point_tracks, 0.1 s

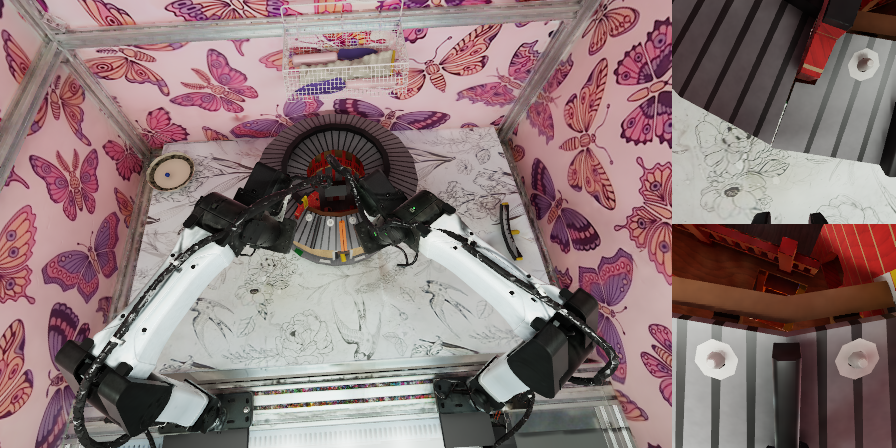R 82 23 751, -13 12 98, 91 -39 17, 8. L -120 23 712, 11 10 99, 96 23 -13, 16. Camera 869, -1 -44 -90
0: (387.9, 228.5, 0.633)
1: (366.9, 236.7, 0.749)
2: (378.3, 231.7, 0.754)
10: (260.4, 229.7, 0.594)
11: (287.5, 236.7, 0.710)
12: (271.3, 232.7, 0.715)

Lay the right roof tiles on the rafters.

0: (387.5, 229.9, 0.636)
1: (368.2, 236.6, 0.753)
2: (376.1, 233.1, 0.756)
10: (260.6, 229.6, 0.594)
11: (287.5, 236.6, 0.710)
12: (271.6, 232.7, 0.715)
